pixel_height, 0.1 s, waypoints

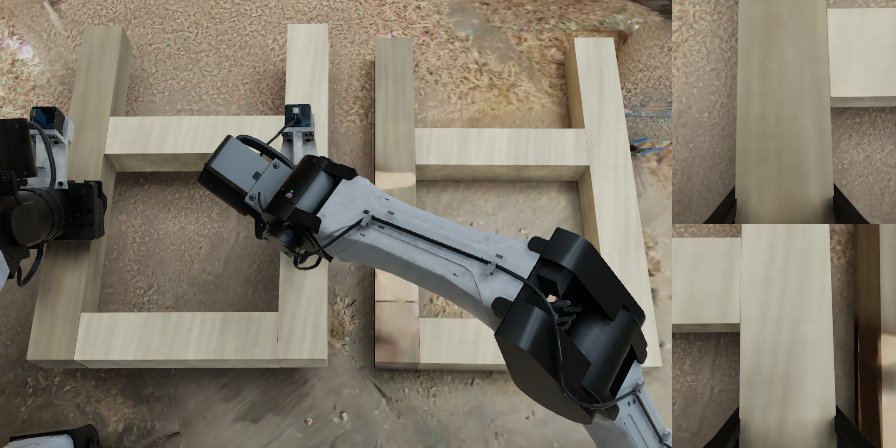R -62 771 323, -2 88 47, 100 2 0, 55. L -343 766 323, -3 88 48, 100 3 0, 53. Camera 859, -3 93 36, 100 3 0

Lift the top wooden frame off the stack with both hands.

R313207056502504496459 L097205059502502496459
